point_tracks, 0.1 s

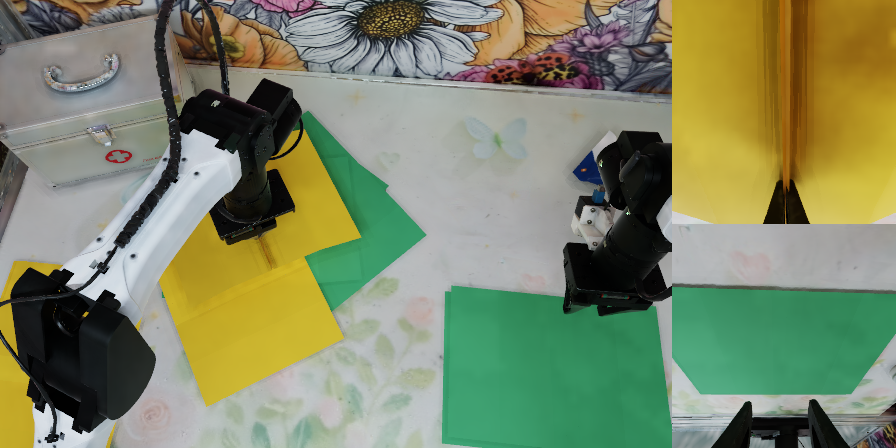R 316 104 679, -2 61 79, 100 7 -3, 40. L -111 10 755, -2 44 90, 91 -37 20, 3. Camera 772, 0 -40 -92
0: (628.4, 252.0, 0.584)
1: (562.1, 304.6, 0.680)
2: (610.1, 308.2, 0.678)
10: (245.7, 188.8, 0.647)
11: (264.1, 228.2, 0.757)
12: (249.1, 234.2, 0.753)

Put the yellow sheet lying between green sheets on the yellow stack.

0: (628.4, 252.1, 0.584)
1: (562.1, 304.6, 0.680)
2: (610.3, 308.1, 0.678)
10: (244.9, 184.2, 0.637)
11: (265.5, 222.5, 0.748)
12: (252.1, 228.0, 0.745)
